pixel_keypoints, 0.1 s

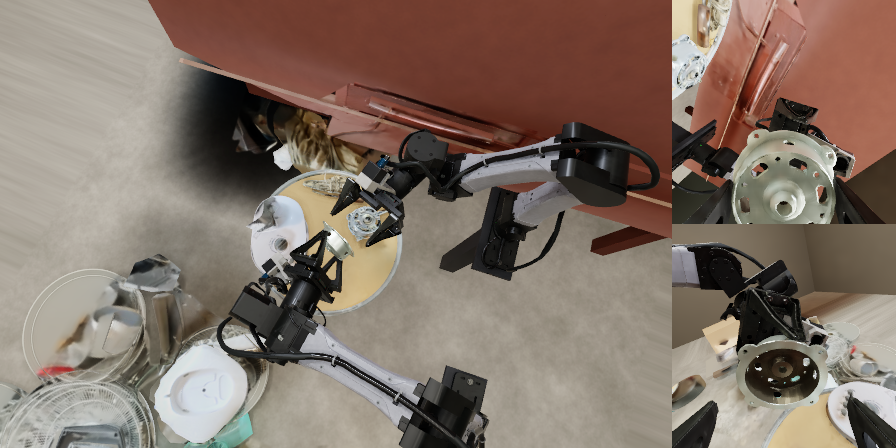R 33 2 781, -73 66 -16, -65 -61 45, 92. L -11 45 773, 43 -80 42, -38 -58 -72, 69. Camera 991, 0 -25 -97

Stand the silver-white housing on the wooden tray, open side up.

R561442499537529499498476499 L465619492486519499501551487
